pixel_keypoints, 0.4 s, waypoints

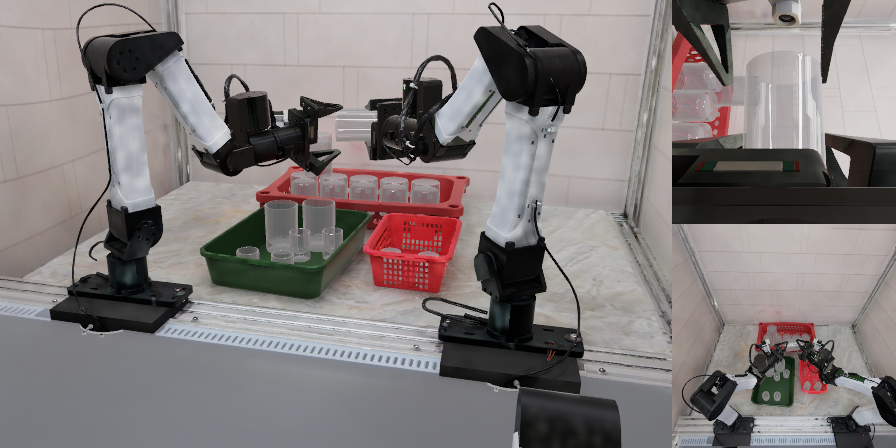R 67 -192 1252, -44 -26 86, -1 -96 -30, 65. L -2 -183 1267, 83 -27 48, -4 85 53, 92. Camera 489, 0 -94 -33

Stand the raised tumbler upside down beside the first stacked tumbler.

R577352515544365512540310508 L426384509479409505486340504
